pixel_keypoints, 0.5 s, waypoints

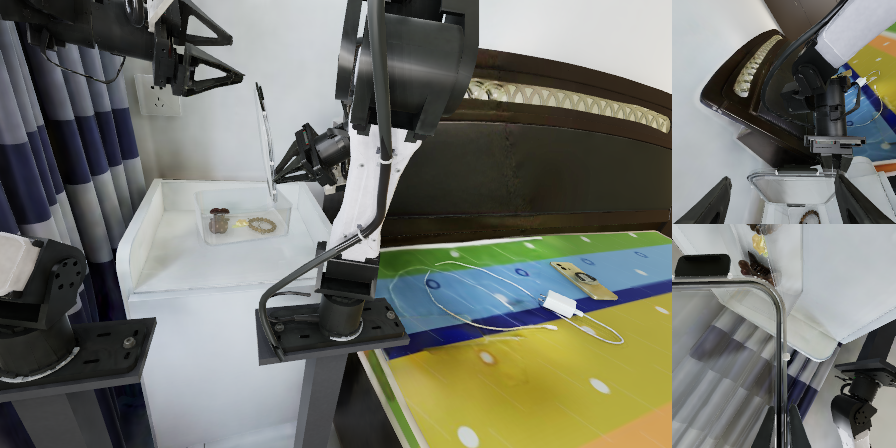R -100 -86 550, -87 40 29, 25 86 -45, 8. L -148 -229 420, 83 -3 55, 28 88 -39, 73. Camera 440, 14 -88 -45

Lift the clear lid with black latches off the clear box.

R509385504444408477445422486 L304237559406311528403243521
